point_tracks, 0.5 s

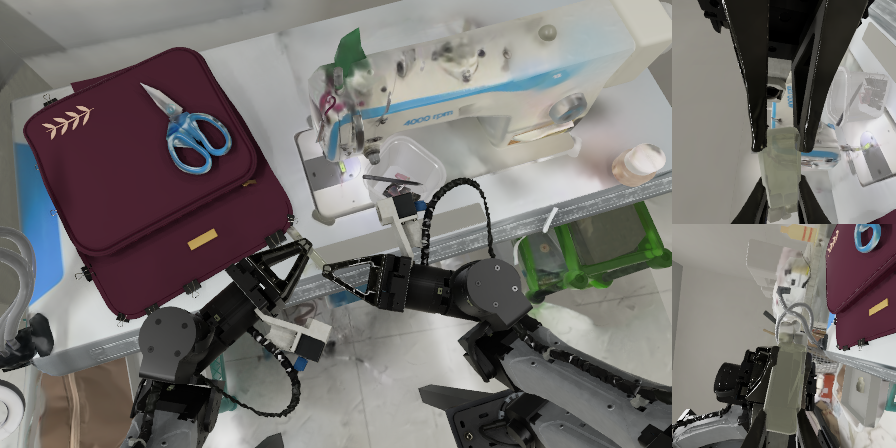R -4 60 566, -98 -17 3, 1 12 99, 21. L -42 33 575, 73 -65 22, 0 33 95, 22. Camera 751, -1 -31 -95
0: (427.6, 289.2, 0.562)
1: (332.3, 271.8, 0.546)
2: (332.8, 272.4, 0.586)
10: (228.8, 315.7, 0.548)
11: (303.7, 254.5, 0.595)
12: (301.5, 245.5, 0.555)

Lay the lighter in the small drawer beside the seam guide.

0: (427.2, 289.3, 0.563)
1: (331.7, 272.5, 0.530)
2: (332.6, 273.4, 0.602)
10: (229.1, 315.9, 0.547)
11: (304.1, 253.9, 0.588)
12: (302.6, 247.7, 0.561)
